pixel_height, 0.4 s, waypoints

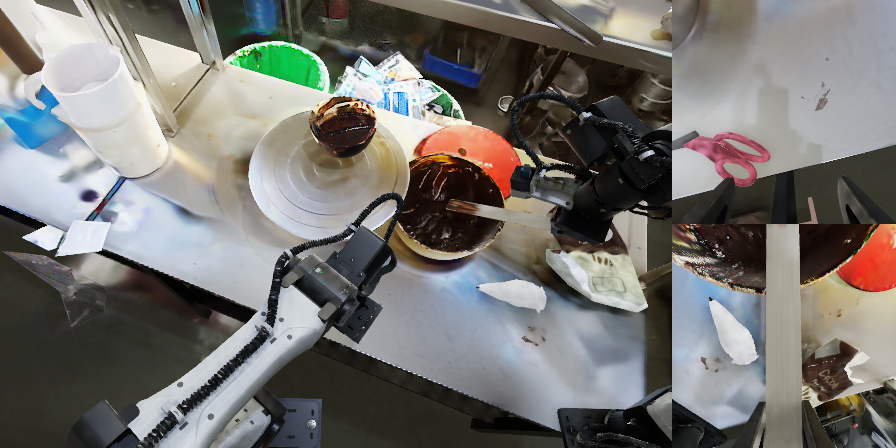R 381 550 291, 6 99 15, 49 -16 85, 25. L 24 650 181, 14 97 21, 80 1 -60, 71. Camera 745, 1 89 46, 100 -1 0

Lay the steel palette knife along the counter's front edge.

R560224196499500499484 L344305095500500500499
